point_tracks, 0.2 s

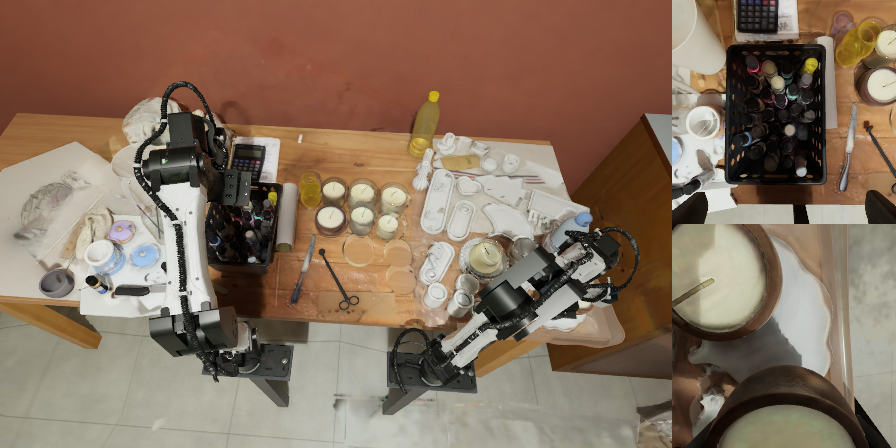R 528 193 938, 20 56 80, -21 82 -53, 73. L -237 -68 808, 2 7 100, 100 6 -2, 94. Camera 968, 1 -52 -85
0: (564.3, 280.9, 0.841)
1: (548.8, 285.3, 0.962)
2: (552.3, 320.7, 0.913)
10: (203.7, 181.9, 0.688)
11: (250.9, 193.4, 0.807)
12: (197.6, 190.4, 0.809)

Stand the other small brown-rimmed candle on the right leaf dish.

0: (565.6, 281.6, 0.840)
1: (552.1, 287.9, 0.958)
2: (554.3, 321.0, 0.911)
